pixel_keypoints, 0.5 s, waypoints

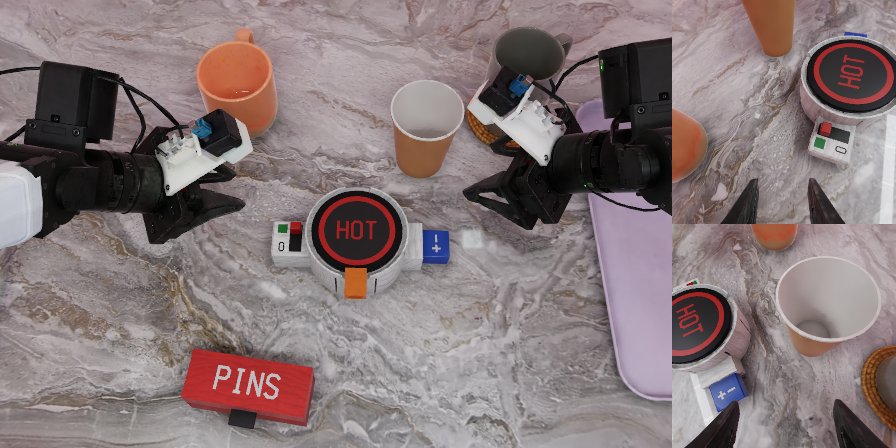R 165 -57 723, -62 0 78, 51 -75 41, 67. L -118 -36 725, 70 2 71, 31 89 -33, 35. Camera 723, -2 -45 -89

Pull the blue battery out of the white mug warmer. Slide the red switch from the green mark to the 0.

R743455537630541502636442507 L326418508426507485428446491
